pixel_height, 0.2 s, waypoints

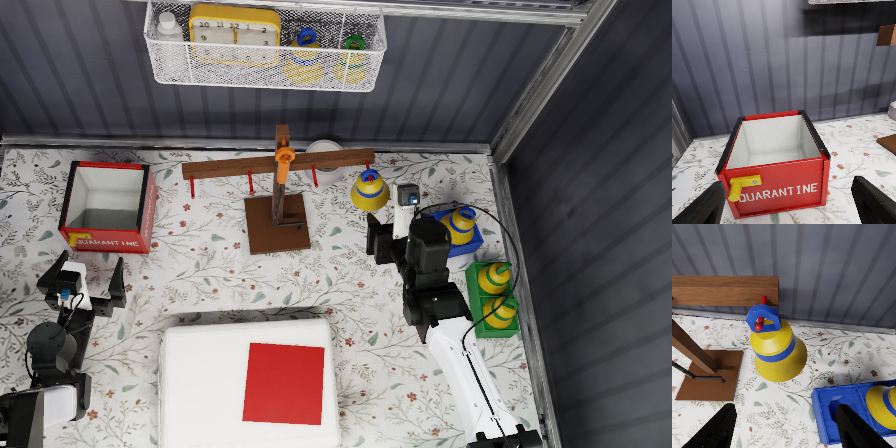R 215 961 474, -16 48 86, 98 0 18, 73. L -314 1046 396, 8 0 100, 99 7 -8, 92. Camera 1205, 11 90 43, 99 -12 0

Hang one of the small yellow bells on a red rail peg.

R409236228500508499499 L092262159
